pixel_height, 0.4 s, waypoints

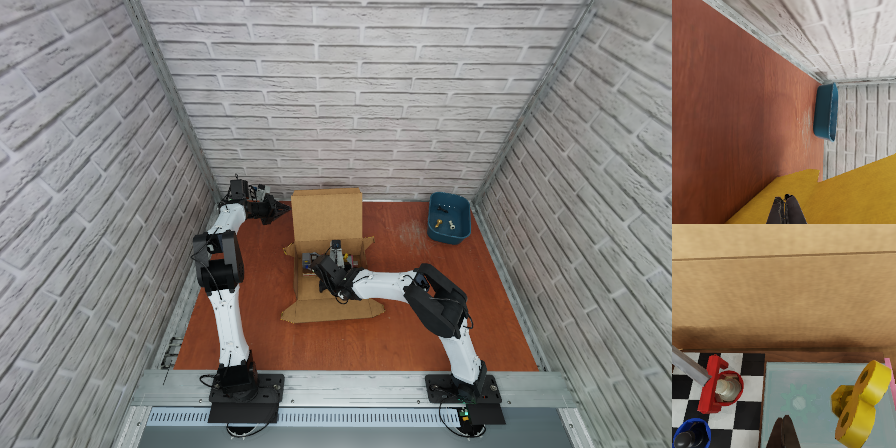R 0 844 495, -8 64 76, 100 5 7, 0. L -175 750 682, 80 43 43, 45 -89 5, 0. Camera 901, 1 78 63, 100 -1 0

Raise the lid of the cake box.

R336272032491498494500 L295209159501499501500
